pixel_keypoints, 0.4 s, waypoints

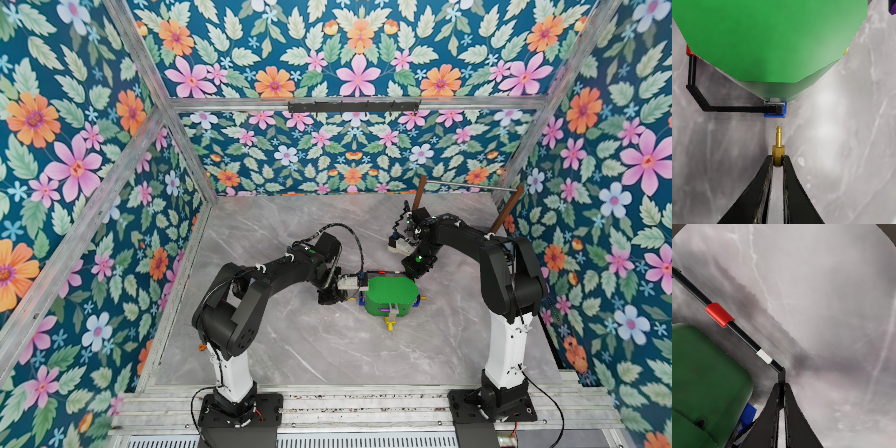R 235 162 961, -18 65 74, 72 -43 55, 6. L 23 217 897, 49 57 66, -3 77 -64, 11. Camera 888, -1 -63 -78

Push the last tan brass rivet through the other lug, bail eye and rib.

R588543501572578503575574498 L488580499509611503509602495
